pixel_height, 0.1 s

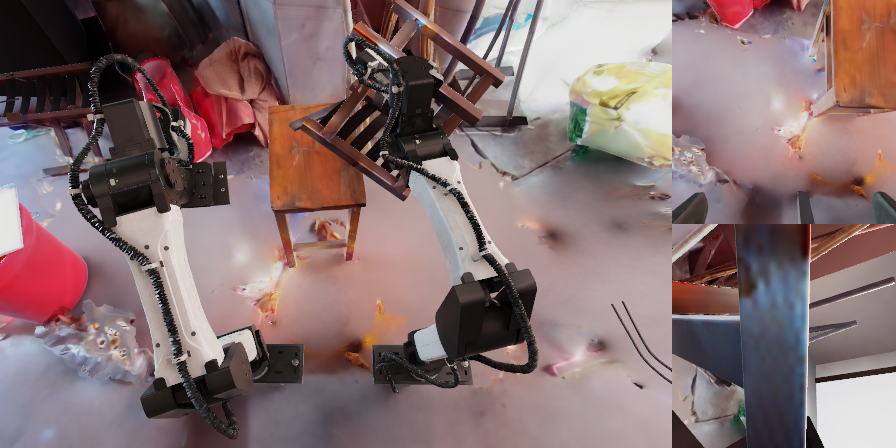R 147 505 579, 24 20 95, 39 -92 9, 19. L -247 553 355, -9 84 53, 99 4 10, 94. Camera 821, 0 89 45, 100 0 0

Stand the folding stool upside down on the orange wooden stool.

R411040377520502491481 L191188271501498500500
